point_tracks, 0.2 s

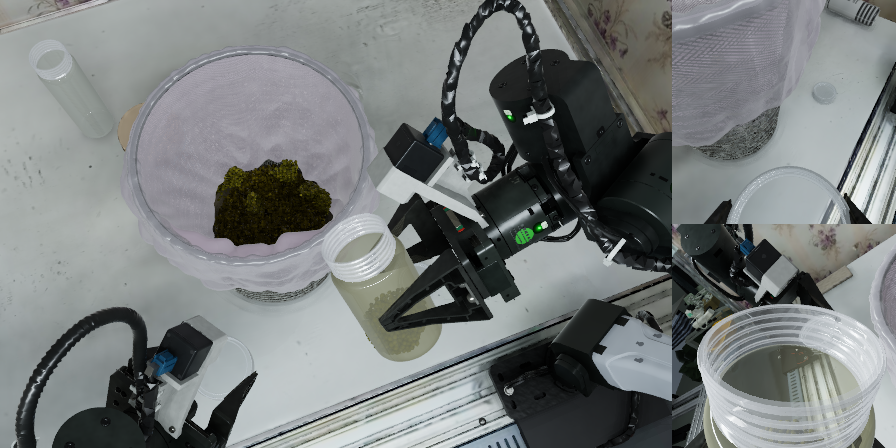R 41 51 519, -84 52 14, -21 -56 81, 61. L -107 134 594, 49 -43 76, 82 52 -23, 57. Camera 835, 0 -33 -94
0: (517.3, 209.9, 0.502)
1: (401.2, 321.0, 0.486)
2: (373.9, 257.3, 0.552)
10: (125.2, 460.2, 0.503)
11: (253.5, 392.6, 0.585)
12: (188.7, 344.6, 0.603)

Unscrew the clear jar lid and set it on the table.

0: (499.1, 180.8, 0.485)
1: (368.0, 273.4, 0.481)
2: (367.6, 260.7, 0.521)
10: (108.4, 439.7, 0.551)
11: (223.7, 376.8, 0.630)
12: (199.2, 350.2, 0.638)
